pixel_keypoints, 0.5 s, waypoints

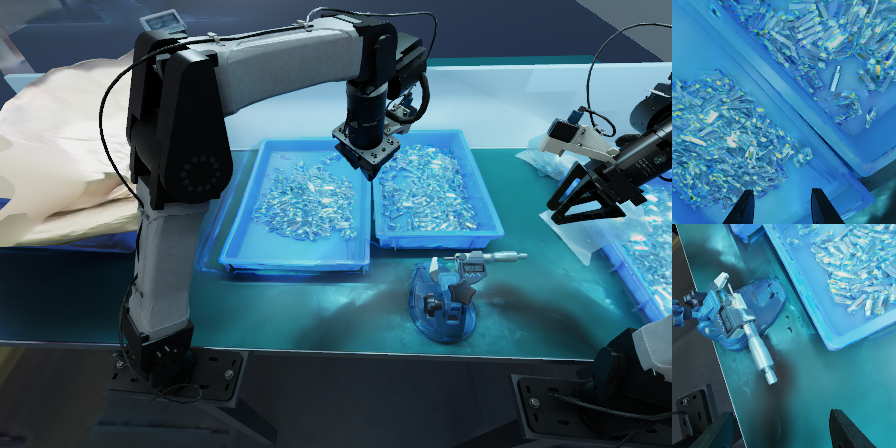R 350 -22 499, -58 56 59, 44 -39 81, 58. L 54 -102 599, 6 47 88, 68 63 -38, 37. Camera 542, -4 -65 -76

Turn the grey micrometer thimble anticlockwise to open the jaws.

R739448655694543561671517565 L573396643568468614557447610
